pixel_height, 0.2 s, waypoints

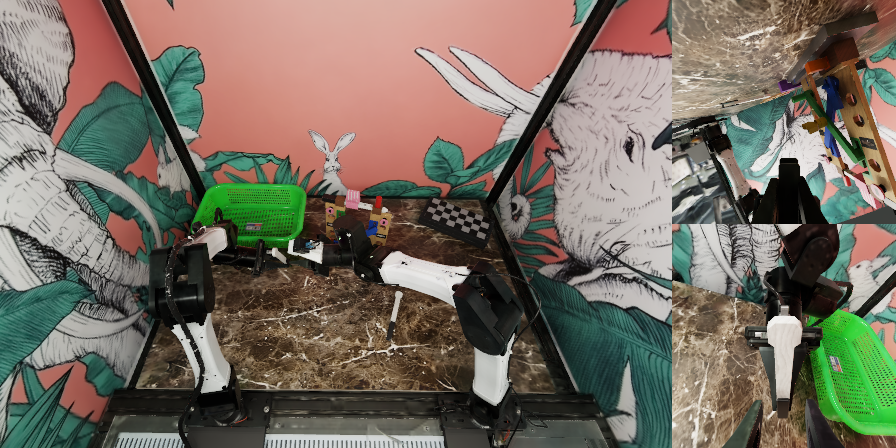R -103 668 445, -92 35 18, 5 -35 93, 30. L -143 745 476, 93 37 8, 5 -34 94, 13. Camera 879, 1 77 64, 100 -1 0

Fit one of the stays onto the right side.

R287257203500500500499 L285262134500500501487
